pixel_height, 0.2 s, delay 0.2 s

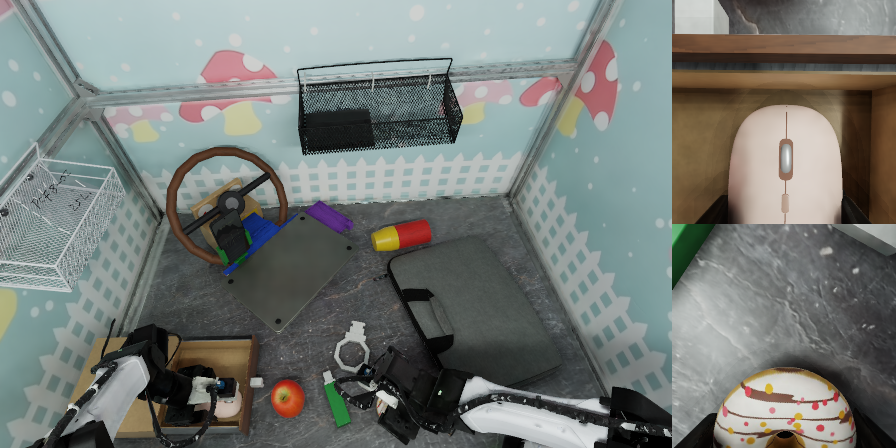R 96 840 188, -27 95 16, 52 1 86, 71. L -293 829 199, 41 91 1, 1 1 -100, 57. Camera 861, -3 77 64, 100 3 0

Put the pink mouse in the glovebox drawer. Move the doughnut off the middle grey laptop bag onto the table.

R394408020500500500495 L213402031500500500496
